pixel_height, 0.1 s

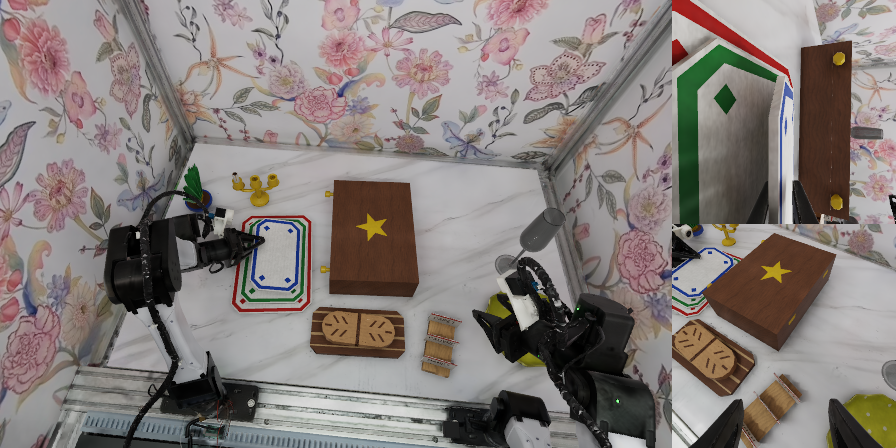R 294 658 246, -41 58 71, 87 -1 50, 56. L -188 857 498, 84 32 43, 35 -94 2, 13. Camera 899, 1 84 54, 100 -2 0

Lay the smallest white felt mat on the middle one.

R491308241500500500501 L258244033499500516515
